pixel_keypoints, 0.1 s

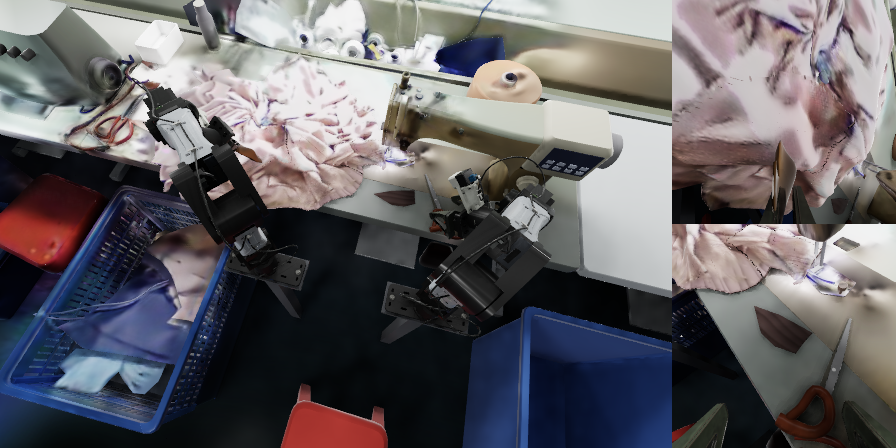R 273 -40 819, -53 -27 80, 79 -51 35, 81. L -260 -202 840, 33 -13 93, 66 -68 -33, 10. Camera 833, 0 -42 -91

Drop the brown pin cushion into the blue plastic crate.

R660506507604507520634474514 L343387498372398512368407502
